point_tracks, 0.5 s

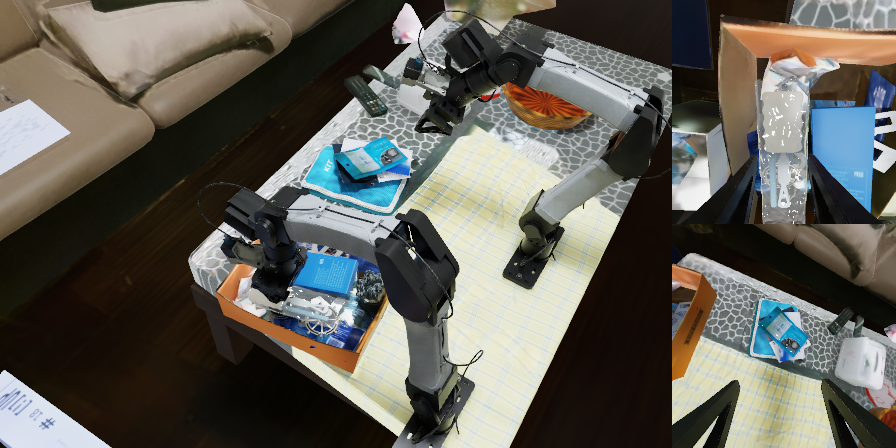R 182 -231 1219, -55 23 81, 27 -86 43, 85. L -106 119 1123, -8 56 83, 39 -75 54, 53. Camera 1060, 0 -65 -76
0: (467.1, 87.4, 1.122)
1: (419.4, 132.0, 1.197)
2: (430.0, 92.2, 1.242)
10: (280.2, 254.5, 1.024)
11: (288.4, 271.9, 1.143)
12: (271.4, 302.7, 1.104)

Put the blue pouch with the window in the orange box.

0: (447.2, 155.8, 1.179)
1: (400.0, 165.8, 1.274)
2: (402.0, 127.4, 1.248)
10: (291.4, 266.0, 0.889)
11: (292.6, 272.7, 1.014)
12: (265.7, 311.7, 0.974)
